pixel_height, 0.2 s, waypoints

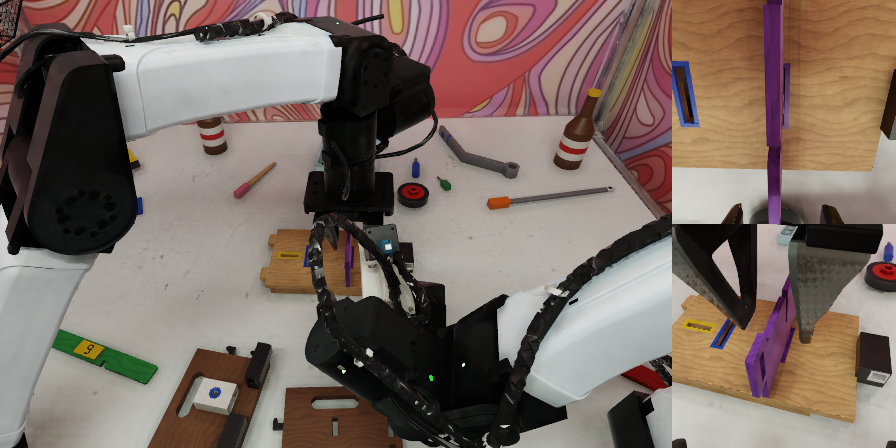R 30 418 329, -16 38 91, 98 -1 17, 87. L 9 405 407, 1 100 2, 100 -1 -7, 36. Camera 495, -2 68 74, 100 3 0

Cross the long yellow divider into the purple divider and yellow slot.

R371295077500500500501 L348232109500499502501
